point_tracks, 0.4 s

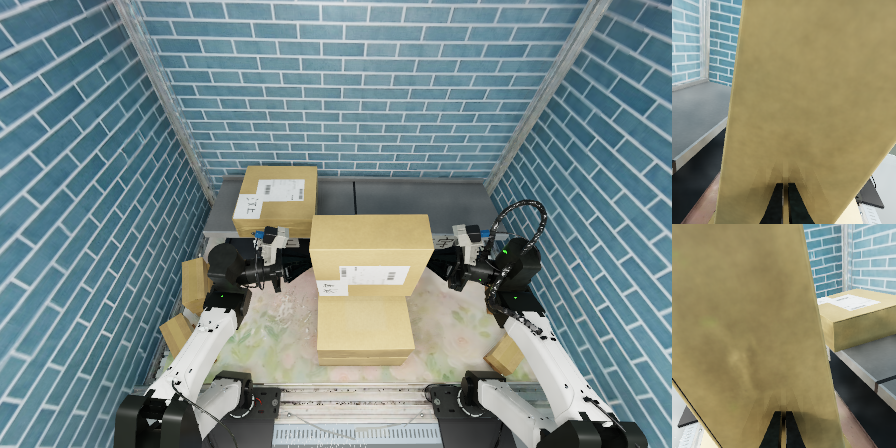R 205 81 638, -97 -19 13, 22 -63 75, 3. L -59 88 641, 98 -15 9, 16 60 -78, 3. Camera 881, 2 -64 -77
0: (477.8, 269.6, 0.622)
1: (424.1, 262.3, 0.629)
2: (424.0, 255.3, 0.646)
10: (259.0, 270.0, 0.631)
11: (311.2, 265.1, 0.632)
12: (310.4, 258.1, 0.650)

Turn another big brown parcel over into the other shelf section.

0: (471.9, 271.3, 0.637)
1: (420.6, 262.8, 0.638)
2: (419.0, 259.8, 0.661)
10: (260.1, 269.2, 0.641)
11: (311.0, 262.3, 0.636)
12: (311.0, 259.2, 0.659)
